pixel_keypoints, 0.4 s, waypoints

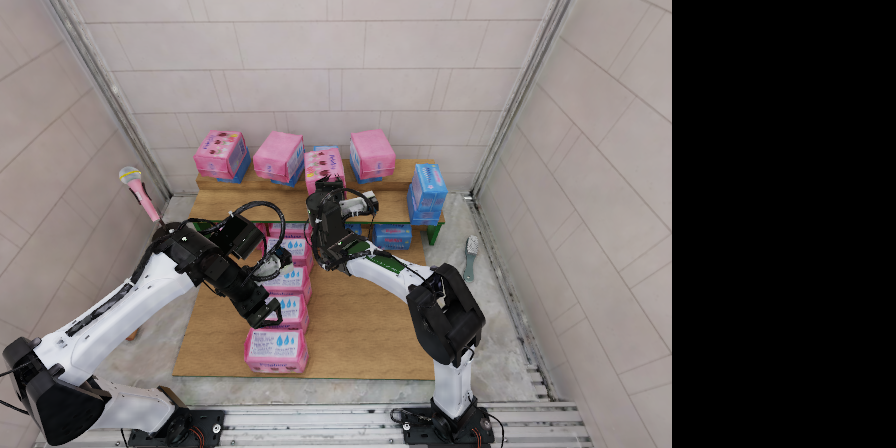R -1 -100 824, 14 -72 68, -11 -70 -71, 70. L -152 181 693, 38 59 71, -61 -42 67, 92. Camera 860, -1 -64 -77

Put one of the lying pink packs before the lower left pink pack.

R499513422502459398498440423 L396574509415599503448630504
